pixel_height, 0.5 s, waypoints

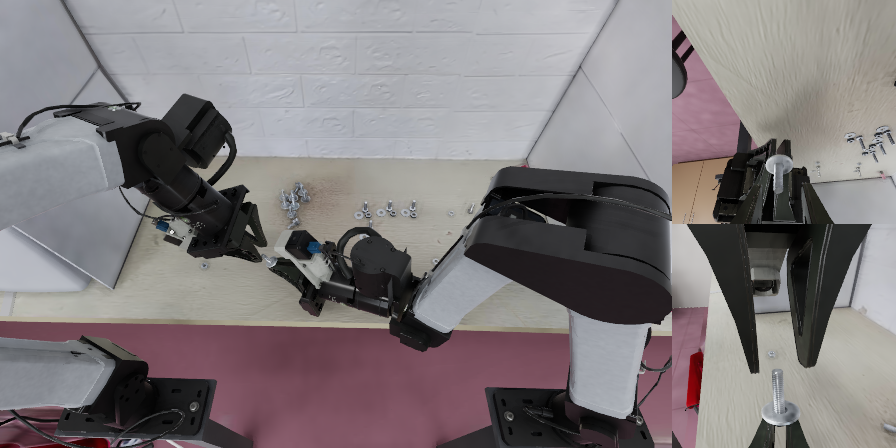R -100 489 282, -92 15 37, 35 -11 93, 9. L -124 447 287, 46 89 -1, 15 -7 99, 25. Camera 569, -1 80 60, 100 1 0

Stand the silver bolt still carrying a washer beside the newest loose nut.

R276266080500501499491 L262255110497498498501
